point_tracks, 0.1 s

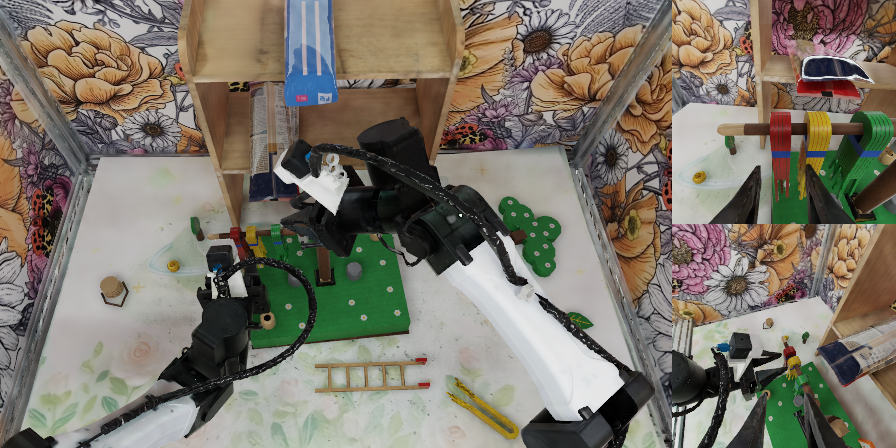R -56 -14 681, -83 2 56, 32 -80 50, 30. L -158 57 830, -3 -75 66, 100 -6 -3, 35. Camera 926, 1 -53 -85
0: (371.5, 209.7, 0.613)
1: (287.7, 228.3, 0.668)
2: (301.1, 198.8, 0.694)
10: (232.0, 322.7, 0.751)
11: (256.4, 257.4, 0.829)
12: (223.5, 259.4, 0.831)

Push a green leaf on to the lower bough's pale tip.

0: (371.5, 209.7, 0.614)
1: (287.7, 228.3, 0.668)
2: (301.1, 199.0, 0.694)
10: (230.6, 329.1, 0.746)
11: (253.9, 263.0, 0.826)
12: (220.1, 265.8, 0.826)
